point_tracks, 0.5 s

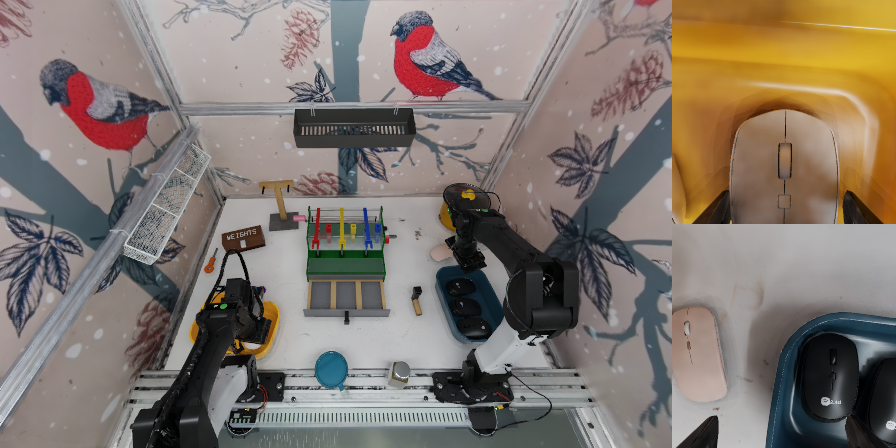R 409 117 867, 31 51 80, 24 77 -59, 76. L -243 325 807, 4 51 86, 99 10 -10, 68. Camera 848, -1 -66 -75
0: (466.3, 243.3, 0.771)
1: (456.0, 248.1, 0.896)
2: (471.8, 273.6, 0.839)
10: (241.2, 325.1, 0.704)
11: (269.0, 334.7, 0.803)
12: (240.7, 330.6, 0.812)

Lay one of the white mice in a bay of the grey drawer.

0: (452.7, 226.1, 0.830)
1: (446.6, 232.2, 0.953)
2: (464.4, 253.4, 0.894)
10: (241.4, 324.8, 0.706)
11: (269.2, 335.3, 0.804)
12: (240.7, 330.9, 0.813)
